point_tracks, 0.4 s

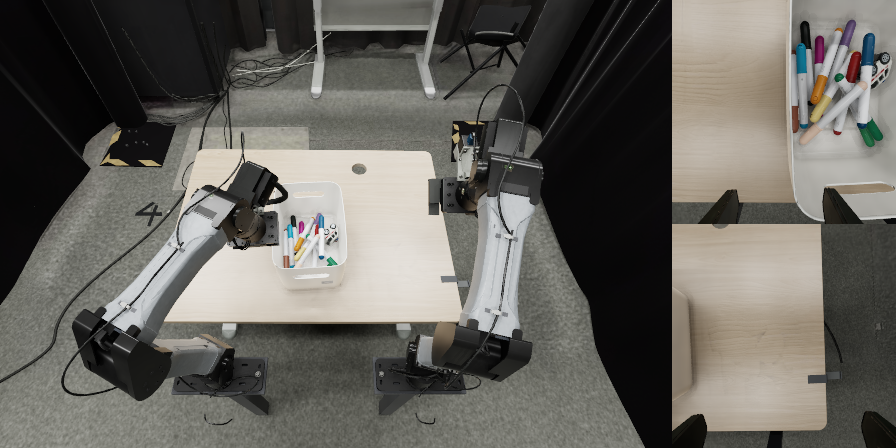R 243 -45 747, -3 8 100, 100 2 2, 92. L -164 26 809, 4 19 98, 100 -8 -2, 50. Camera 902, 1 -55 -83
0: (478.2, 192.4, 0.627)
1: (426.8, 201.6, 0.745)
2: (480.9, 202.7, 0.748)
10: (247.5, 225.6, 0.691)
11: (278.0, 234.5, 0.808)
12: (246.9, 237.0, 0.809)

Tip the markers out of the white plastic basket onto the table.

10: (253.5, 230.0, 0.705)
11: (279.4, 238.1, 0.823)
12: (253.0, 240.9, 0.823)
